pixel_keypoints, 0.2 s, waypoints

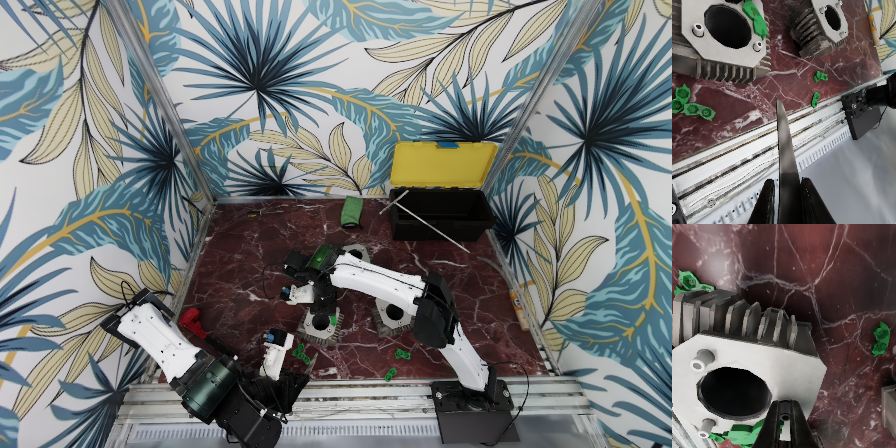R -32 238 797, -2 62 78, 7 -78 62, 7. L -78 344 625, 61 15 78, 79 -13 -60, 17. Camera 880, 1 -62 -78

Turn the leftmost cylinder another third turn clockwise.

R488596499488629504489619497 L421755500469731508463728492
